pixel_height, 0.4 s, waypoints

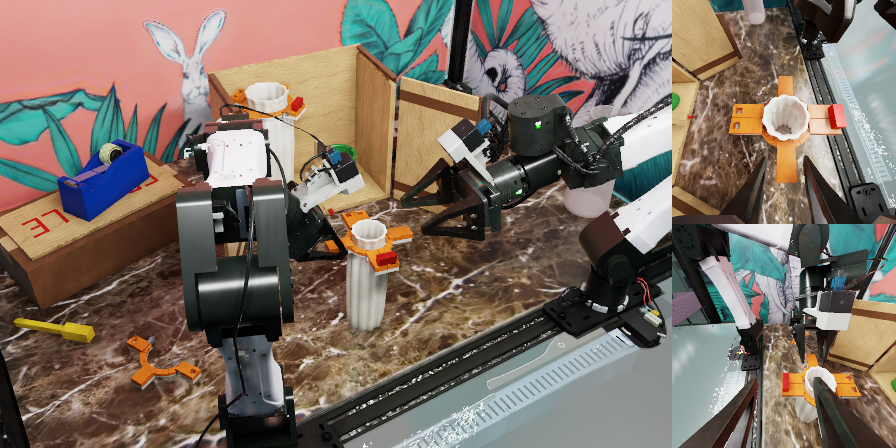R 114 560 729, -92 19 -34, -35 -2 93, 59. L -5 625 750, 66 71 24, 36 -2 -93, 40. Camera 797, 0 62 78, 100 0 0

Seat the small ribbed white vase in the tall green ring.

R422215237500500499501 L325239187499500502501
